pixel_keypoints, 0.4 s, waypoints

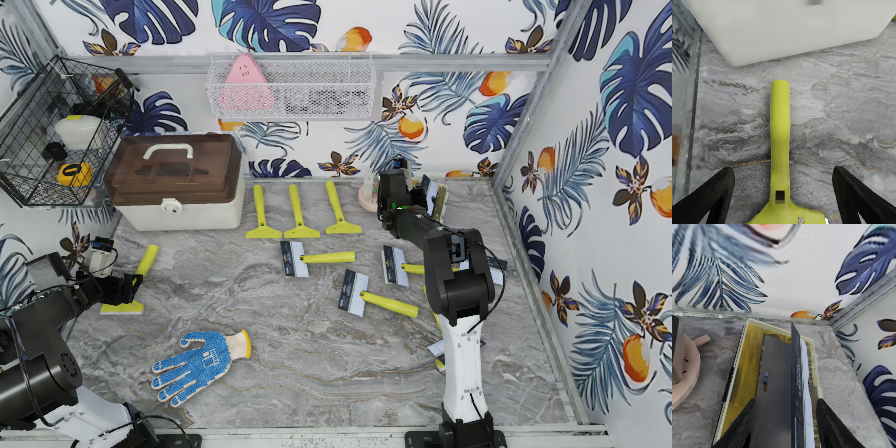R 218 -80 1063, 48 -31 82, 85 -9 -52, 46. L -509 125 933, 13 -18 98, 98 16 -10, 77. Camera 883, 0 -63 -78

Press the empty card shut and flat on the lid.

R567467500563455505590457513 L262620469324605463287586478
